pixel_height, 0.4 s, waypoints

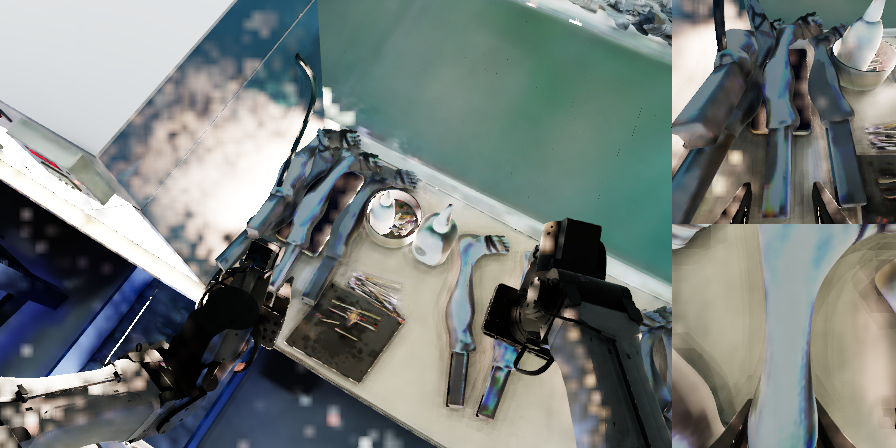R 242 730 167, 2 99 14, 91 4 -40, 40. L -88 709 234, 35 55 76, 89 6 -45, 46. Camera 756, 0 91 41, 100 0 0

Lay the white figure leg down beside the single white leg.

R509327023500500500515 L282266022504504498499
